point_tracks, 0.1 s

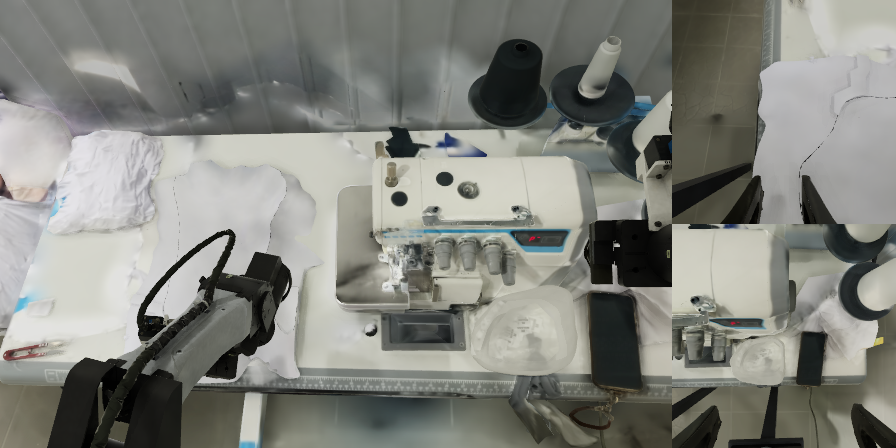R 332 32 586, 11 5 99, 99 -1 -11, 93. L -221 199 826, -61 36 71, 3 -88 47, 29. Camera 866, -8 -50 -86
0: (697.6, 253.7, 0.467)
1: (582.7, 252.9, 0.592)
2: (690.7, 252.3, 0.580)
10: (230.8, 335.7, 0.741)
11: (197.1, 336.2, 0.838)
12: (192.2, 367.3, 0.815)

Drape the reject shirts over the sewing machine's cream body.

10: (228.6, 339.9, 0.739)
11: (191.9, 341.9, 0.832)
12: (186.5, 372.7, 0.808)
